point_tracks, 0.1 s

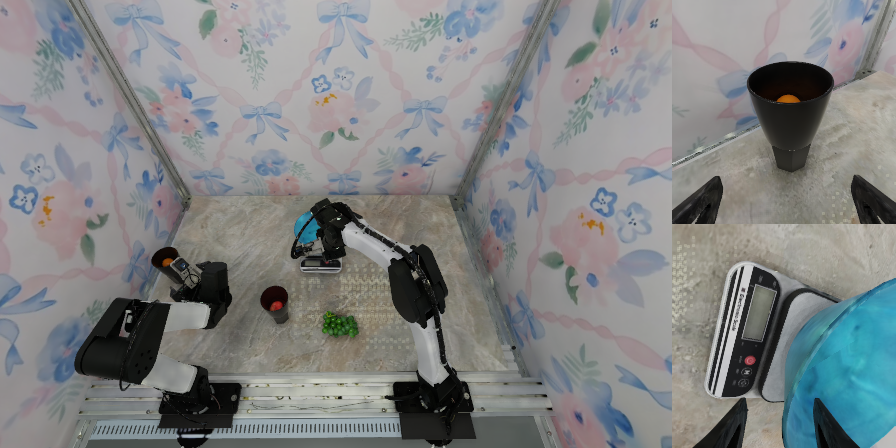R -30 82 950, -20 31 93, -29 -92 24, 48. L -459 165 885, -80 -24 55, 55 -64 53, 92. Camera 885, 0 -63 -78
0: (333.8, 239.5, 0.839)
1: (329.9, 258.8, 0.942)
2: (323.9, 239.2, 0.959)
10: (208.2, 292.1, 0.819)
11: (201.0, 264.7, 0.914)
12: (170.6, 291.8, 0.855)

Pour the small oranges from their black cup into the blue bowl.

0: (333.7, 239.1, 0.837)
1: (329.9, 258.5, 0.941)
2: (323.9, 238.4, 0.958)
10: (208.3, 292.2, 0.819)
11: (201.0, 264.8, 0.915)
12: (170.6, 291.9, 0.854)
